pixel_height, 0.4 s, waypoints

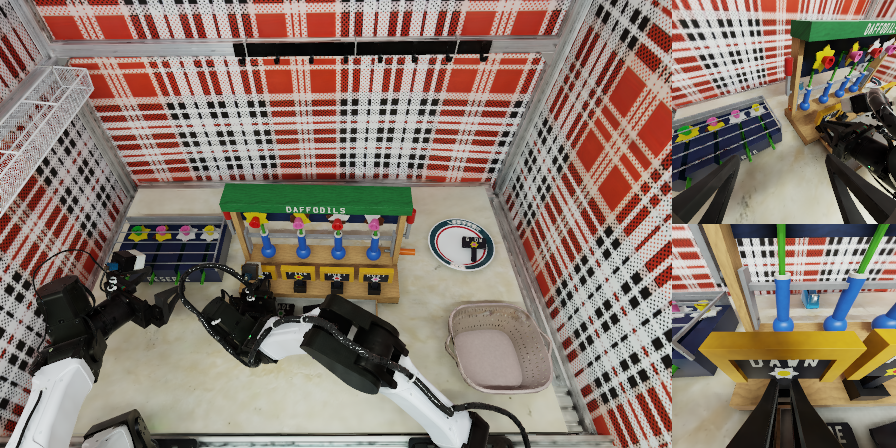R -185 808 485, 5 32 94, 100 0 -5, 13. L -362 687 422, 45 35 82, 88 -1 -48, 92. Camera 877, -1 77 64, 100 1 0

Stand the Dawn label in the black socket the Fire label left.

R262285067500500500517 L162281189500500500501
